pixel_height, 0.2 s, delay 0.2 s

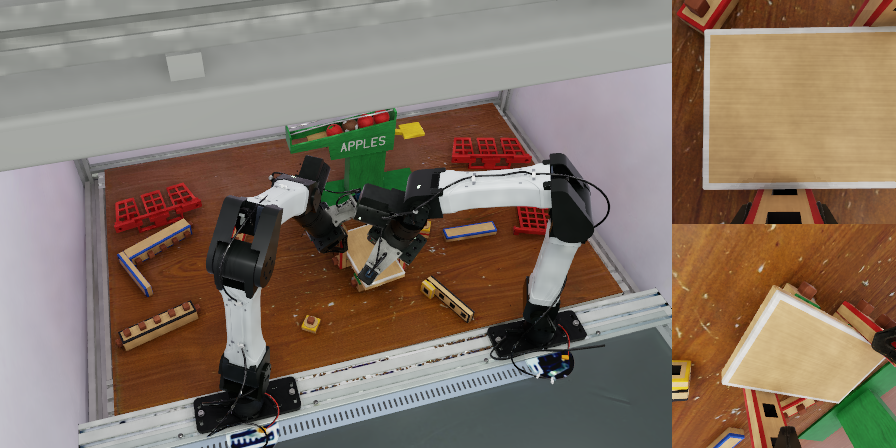R 120 1023 854, -15 93 34, -80 -31 51, 0. L 22 1077 921, 46 87 20, 40 0 -91, 31. Camera 1164, 1 74 67, 100 -1 0

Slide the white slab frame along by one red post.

R388251141500500500500 L340245080499500499469
